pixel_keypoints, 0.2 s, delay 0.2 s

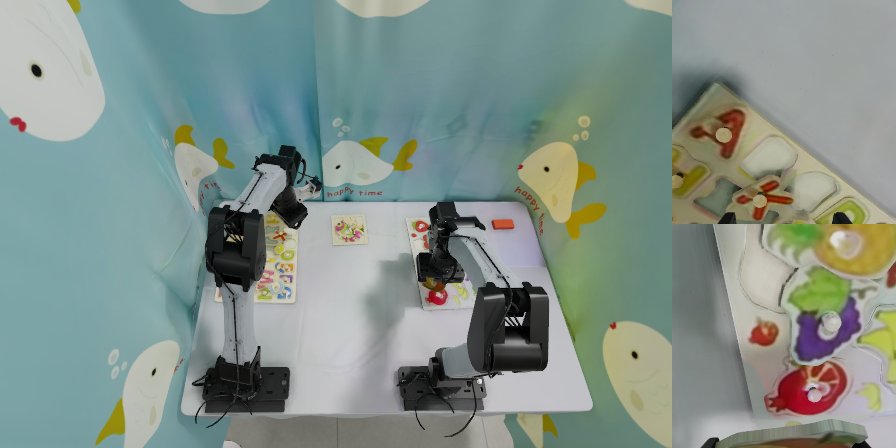R 255 142 911, 5 53 85, 100 1 -6, 59. L -128 -9 1012, 3 48 87, 67 64 -38, 47. Camera 930, 0 -52 -85

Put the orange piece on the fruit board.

R634541520608574515633572520 L449461500462505502450485498
